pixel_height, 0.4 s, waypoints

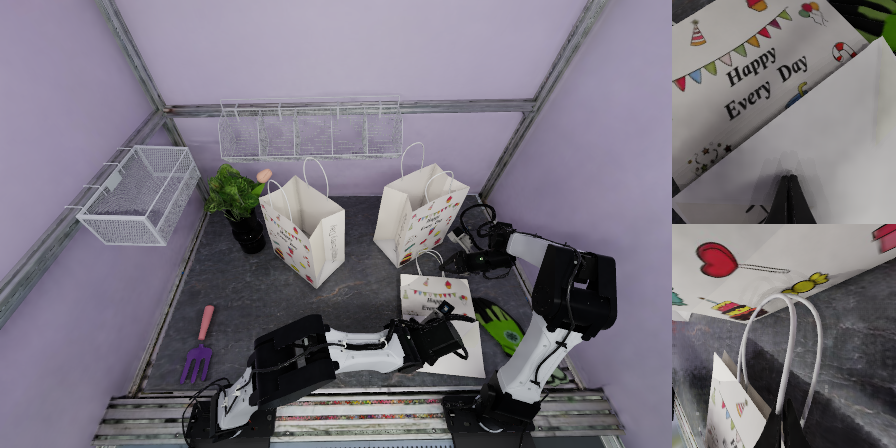R 337 742 432, -69 69 21, 72 65 26, 3. L 246 749 235, 46 75 47, 71 0 -70, 0. Camera 793, 0 77 64, 100 0 0

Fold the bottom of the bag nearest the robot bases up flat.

R441271042501497501497 L423336025497500505500
